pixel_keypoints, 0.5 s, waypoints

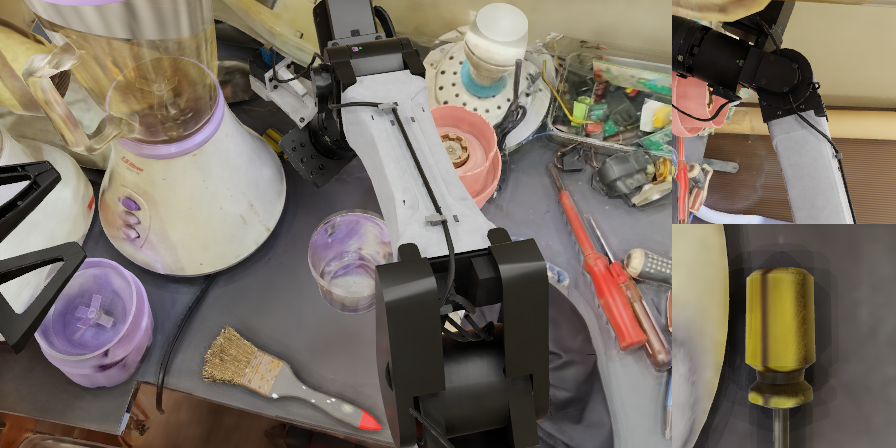R -28 -78 751, -30 18 94, 69 -64 34, 26. L -182 -1 412, 71 -52 47, 18 -51 -84, 94. Camera 666, 0 -45 -89

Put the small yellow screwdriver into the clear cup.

R505373533461434528485403526 L089666503198417495235560505
